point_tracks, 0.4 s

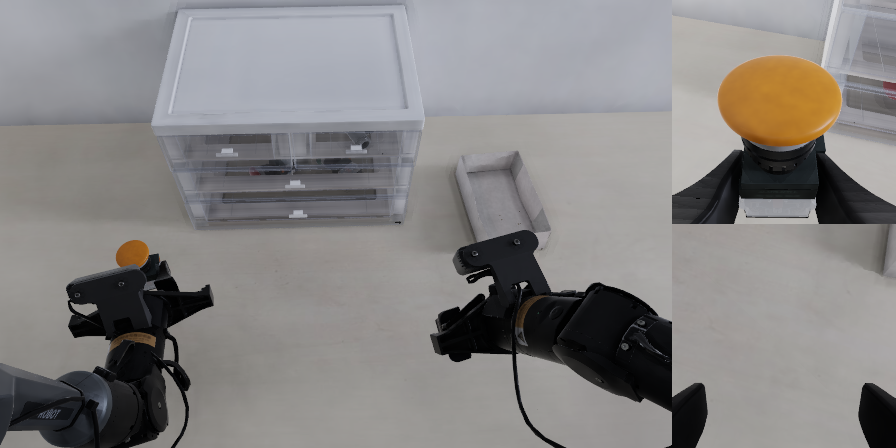R 167 109 603, -17 11 98, 95 -25 19, 81. L -245 67 666, -21 -52 83, 97 -22 11, 36. Camera 697, 0 -56 -83
0: (532.6, 325.0, 0.486)
1: (438.1, 328.3, 0.593)
2: (514.2, 304.1, 0.613)
10: (137.9, 340.6, 0.566)
11: (169.9, 270.3, 0.669)
12: (126.8, 280.0, 0.663)

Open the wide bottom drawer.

0: (463.5, 294.4, 0.516)
1: (394.4, 302.0, 0.629)
2: (465.6, 280.7, 0.640)
10: (98.8, 339.4, 0.557)
11: (119.8, 264.7, 0.653)
12: (81.5, 278.9, 0.646)
